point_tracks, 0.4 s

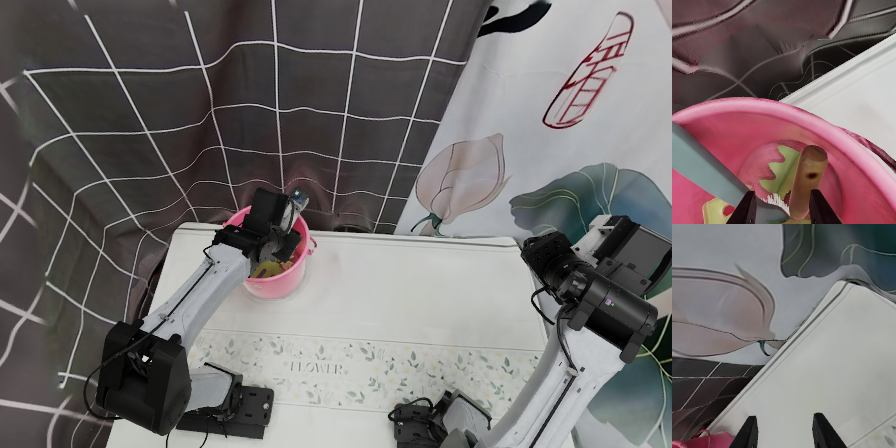R 344 46 648, 8 -26 96, 63 76 16, 34. L -118 23 872, 14 -6 99, 84 54 -8, 34. Camera 913, 2 -53 -85
0: (573.4, 278.8, 0.532)
1: (527.9, 238.5, 0.643)
2: (545.0, 262.4, 0.652)
10: (268.6, 239.3, 0.753)
11: (294.6, 240.2, 0.870)
12: (275.3, 227.5, 0.874)

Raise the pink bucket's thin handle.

0: (573.3, 278.9, 0.532)
1: (527.7, 238.6, 0.643)
2: (545.0, 262.6, 0.652)
10: (264.9, 238.9, 0.719)
11: (287.8, 242.4, 0.838)
12: (267.5, 228.8, 0.840)
